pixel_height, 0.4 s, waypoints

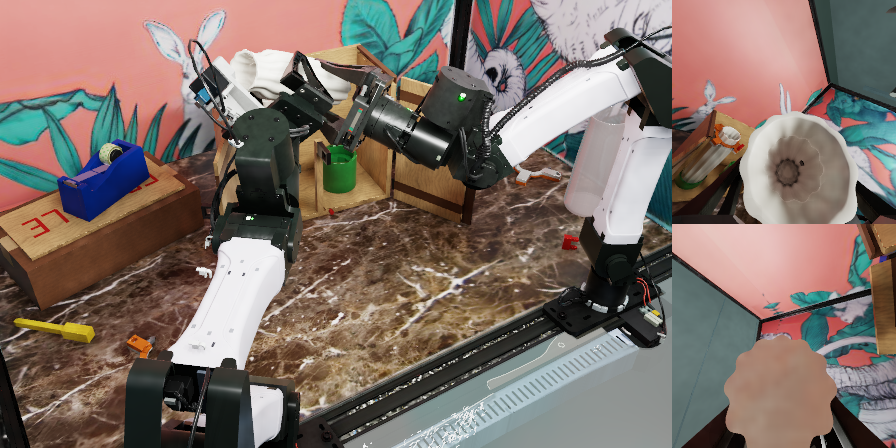R -27 428 841, -88 -33 35, -41 89 -20, 57. L -73 403 797, -2 -29 96, 69 -69 -19, 86. Camera 797, 0 62 78, 100 0 0

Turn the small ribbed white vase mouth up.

R316084369500500500485 L277079399502498501501
